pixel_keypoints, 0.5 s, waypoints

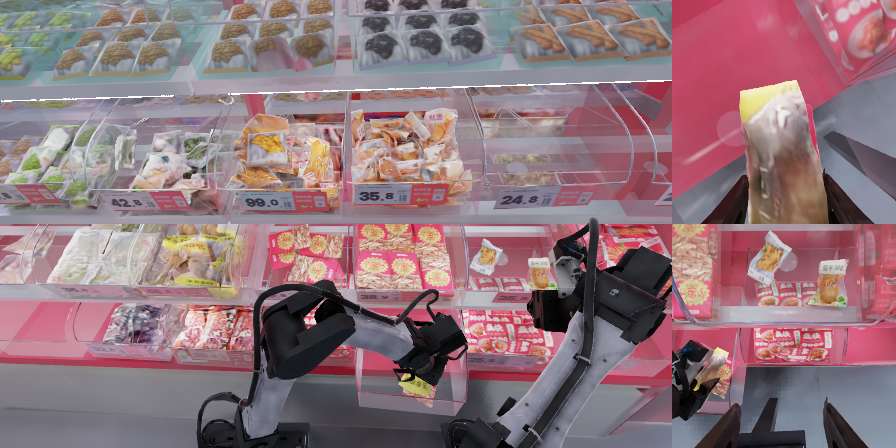R 388 153 673, 8 14 99, 100 0 -8, 55. L 210 335 880, 30 43 85, 81 35 -46, 49. Camera 750, -6 -74 -67

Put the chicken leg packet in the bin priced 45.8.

R749635500 L540682337563710356538682359
